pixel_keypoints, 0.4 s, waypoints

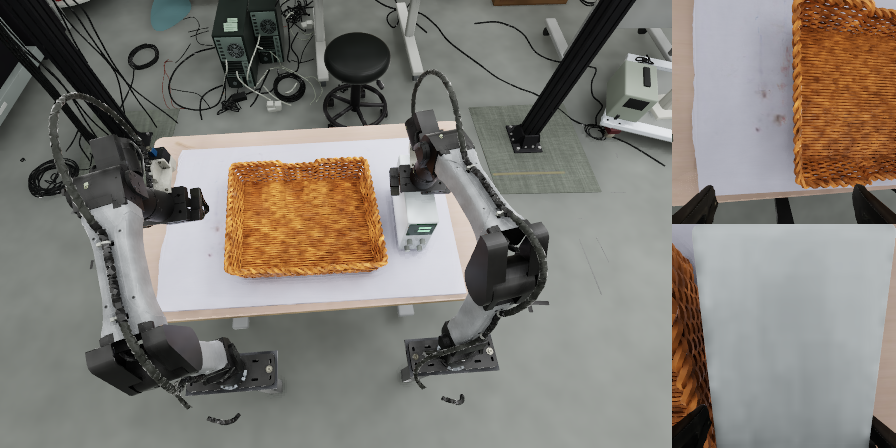R 194 -85 888, 0 22 98, 100 -4 0, 93. L -317 -26 750, 10 7 99, 99 -14 -9, 89. Camera 894, -1 -46 -89

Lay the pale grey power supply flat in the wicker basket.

R590425508556453506601449507 L314469497375473497323484498
